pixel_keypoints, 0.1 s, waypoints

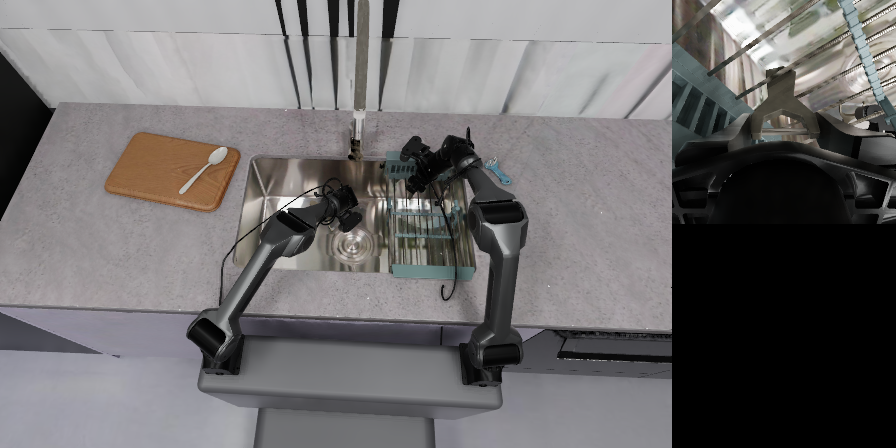R 233 -125 1181, -33 30 90, -58 69 -44, 54. L -43 -53 1327, -31 6 95, 72 -64 28, 52. Camera 1177, -1 -48 -87

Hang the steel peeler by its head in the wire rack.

R599416501582433496574440514 L497472519494468517481486520
